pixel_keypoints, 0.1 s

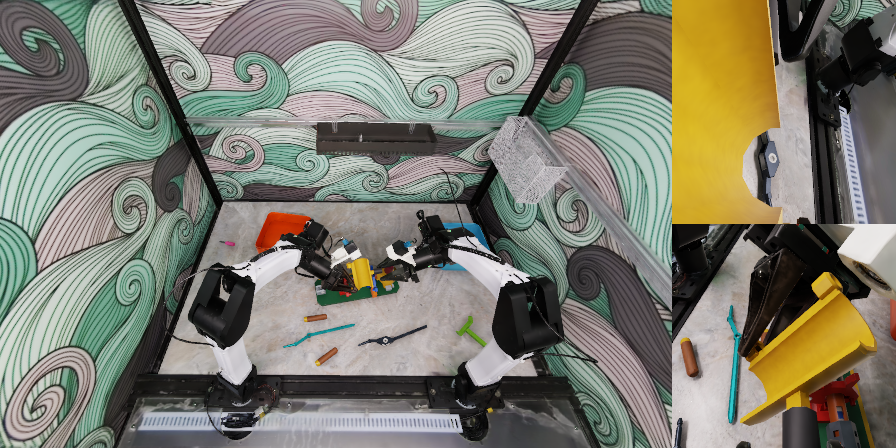R 134 138 788, -91 36 21, -16 -77 61, 35. L 50 184 790, 83 54 12, 2 20 -98, 15. Camera 887, 1 -65 -76

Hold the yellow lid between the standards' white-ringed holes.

R584552500546587502541557505 L482563500518597509517593491
